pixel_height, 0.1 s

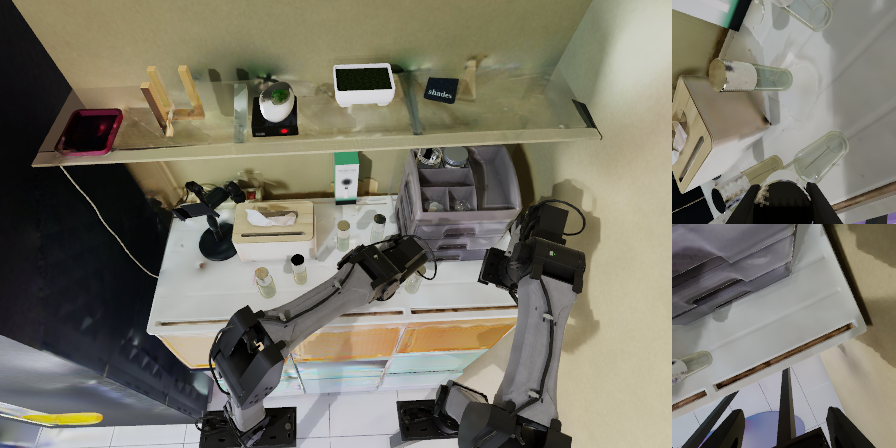R 339 707 334, 14 93 35, 93 0 -37, 57. L 38 774 390, -24 77 59, 60 60 -53, 32. Camera 903, 0 84 55, 100 0 0

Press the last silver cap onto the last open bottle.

R500277196499500501501 L353266126505479480468
